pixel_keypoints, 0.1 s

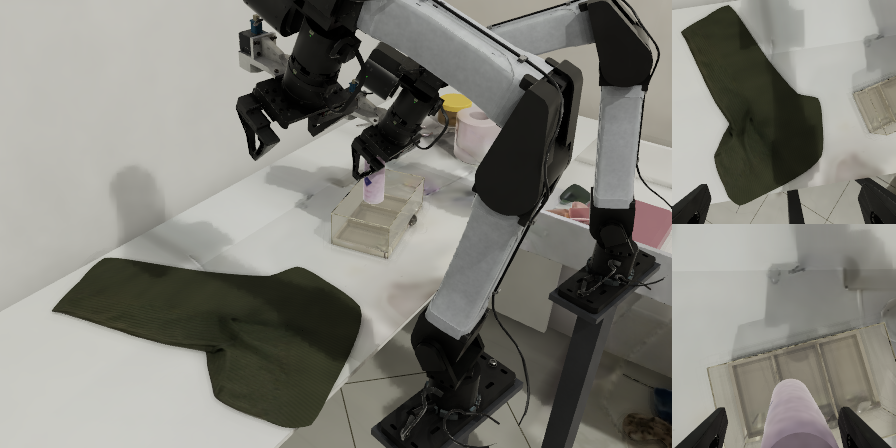R 62 -104 1133, -39 54 75, 63 -43 64, 72. L -65 -110 824, -31 53 79, 74 -38 55, 95. Camera 687, 0 -83 -56

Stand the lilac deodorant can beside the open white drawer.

R567349504522431505551403502
